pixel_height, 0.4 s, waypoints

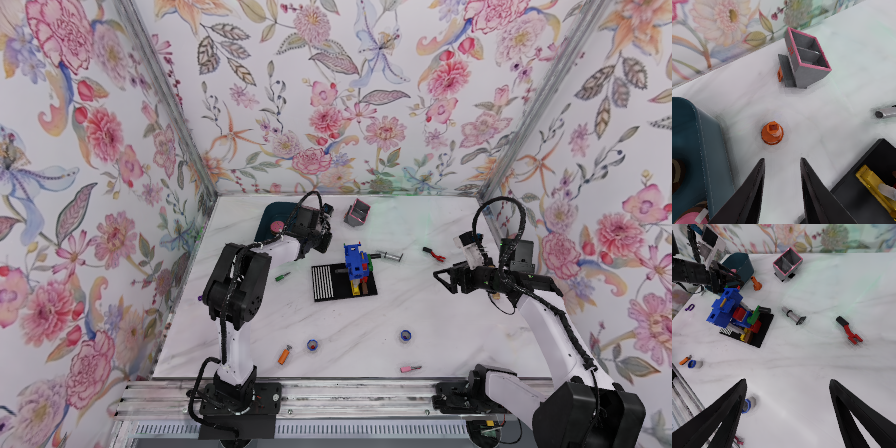R 319 701 405, -52 66 55, 84 29 46, 84. L -33 798 600, 34 69 64, 86 5 -51, 37. Camera 882, 1 77 63, 100 -1 0

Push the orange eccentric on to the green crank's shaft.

R450271187521488490501 L323235073496483495499
